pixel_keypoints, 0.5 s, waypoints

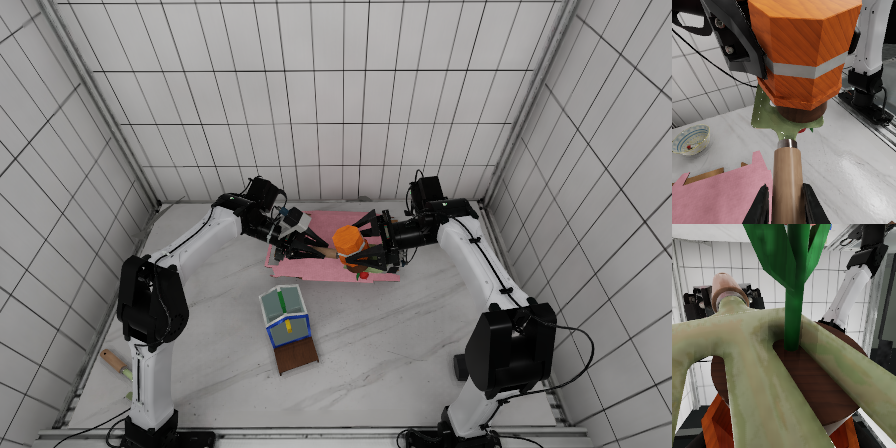R 31 43 720, -98 20 10, 9 76 -65, 62. L -37 60 807, 94 34 0, -28 80 -53, 23. Camera 898, -1 -66 -75

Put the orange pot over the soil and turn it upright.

R579527507520532491523556529 L437514498484547507487536492
